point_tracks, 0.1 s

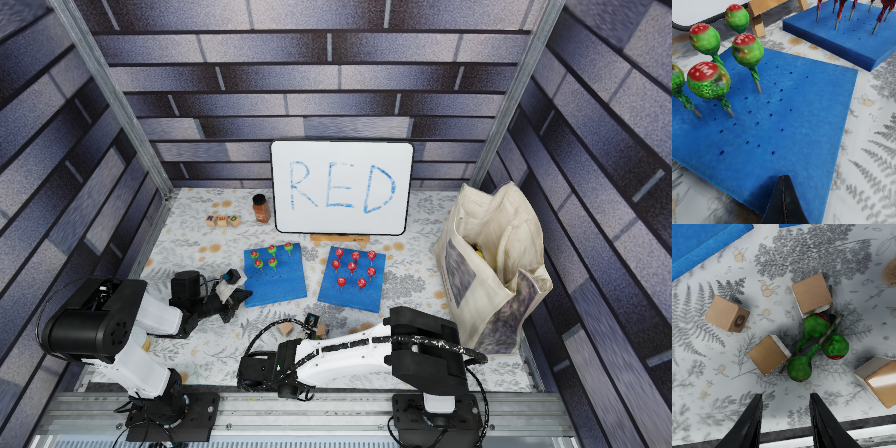R -85 323 779, -2 17 98, 95 30 -3, 36. L -253 203 927, 68 -10 73, 60 64 -47, 0. Camera 873, 0 -64 -77
0: (295.8, 370.9, 0.660)
1: (290.0, 353.6, 0.779)
2: (311.8, 360.9, 0.778)
10: (208.1, 306.0, 0.840)
11: (250.0, 296.7, 0.922)
12: (246.8, 291.6, 0.932)

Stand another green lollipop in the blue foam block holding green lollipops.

0: (298.3, 371.3, 0.659)
1: (294.1, 354.1, 0.779)
2: (315.6, 361.1, 0.775)
10: (208.3, 309.4, 0.841)
11: (249.9, 301.5, 0.925)
12: (246.7, 296.5, 0.935)
